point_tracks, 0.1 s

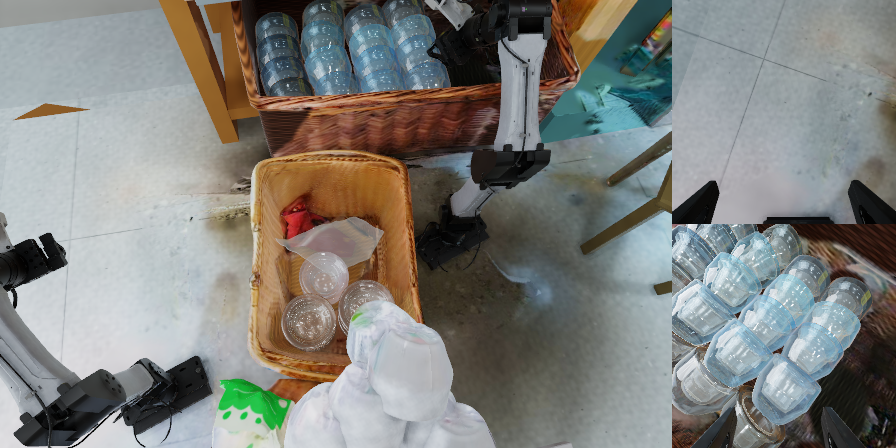R 223 -384 896, -42 -19 88, 67 -72 16, 61. L -569 74 803, -21 -1 98, 87 -45 18, 95. Camera 1079, 0 -38 -92
0: (482.9, 30.3, 0.790)
1: (429.3, 54.8, 0.890)
2: (453.4, 29.8, 0.903)
10: (-0.7, 270.9, 0.685)
11: (65.4, 249.1, 0.813)
12: (4.9, 277.5, 0.793)

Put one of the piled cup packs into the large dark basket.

0: (476.9, 35.8, 0.756)
1: (419.0, 59.0, 0.849)
2: (443.6, 33.8, 0.866)
